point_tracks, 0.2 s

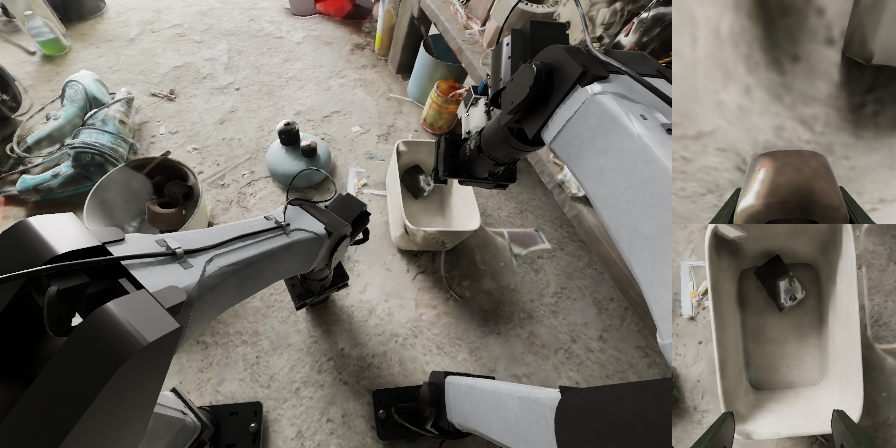R 200 -81 467, 0 13 99, 100 9 -1, 60. L -41 133 540, -6 52 85, 89 -36 29, 54. Camera 557, 4 -49 -87
0: (493.2, 148.4, 0.348)
1: (429.8, 174.7, 0.468)
2: (476.6, 178.9, 0.467)
10: (315.5, 268.3, 0.437)
11: (332.2, 283.8, 0.550)
12: (298.0, 299.8, 0.529)

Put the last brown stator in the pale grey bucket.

0: (493.2, 148.4, 0.348)
1: (429.4, 174.7, 0.468)
2: (477.0, 179.0, 0.467)
10: (316.8, 255.4, 0.401)
11: (325.9, 277.4, 0.509)
12: (309.9, 284.9, 0.501)
